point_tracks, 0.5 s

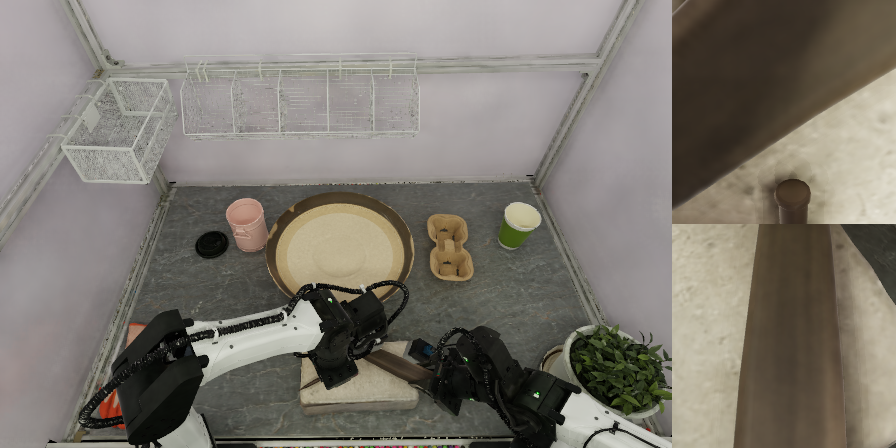R 161 302 775, -64 19 74, 43 -71 56, 31. L -8 294 784, 2 62 78, 44 70 -57, 9. Camera 877, -2 -63 -78
0: (472.0, 383.2, 0.686)
1: (413.2, 388.7, 0.760)
2: (421.3, 364.8, 0.789)
10: (330.0, 348.3, 0.690)
11: (335.4, 377.3, 0.776)
12: (329.0, 364.1, 0.793)

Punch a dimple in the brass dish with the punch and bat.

0: (472.0, 383.3, 0.686)
1: (415.7, 381.3, 0.769)
2: (418.9, 371.9, 0.780)
10: (325.4, 340.8, 0.656)
11: (331.8, 369.2, 0.745)
12: (327.1, 360.0, 0.756)
